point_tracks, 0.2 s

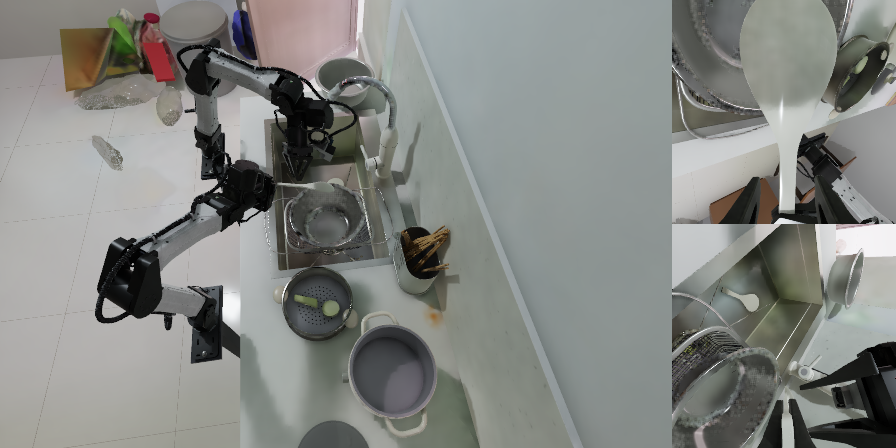R -181 -117 1029, 34 -35 87, 22 -87 -44, 4. L -114 -144 1044, -4 93 37, 38 36 -85, 39. Camera 1245, 0 -49 -87
0: (251.2, 195.4, 0.924)
1: (273.1, 187.5, 1.034)
2: (274.3, 179.8, 1.024)
10: (297.2, 133.3, 1.000)
11: (300.1, 177.5, 1.019)
12: (294.4, 172.7, 1.069)

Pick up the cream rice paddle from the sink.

0: (249.4, 208.0, 0.887)
1: (273.6, 195.0, 0.992)
2: (275.9, 189.3, 0.981)
10: (287.0, 126.9, 1.020)
11: (289.6, 168.9, 1.071)
12: (284.7, 159.9, 1.114)
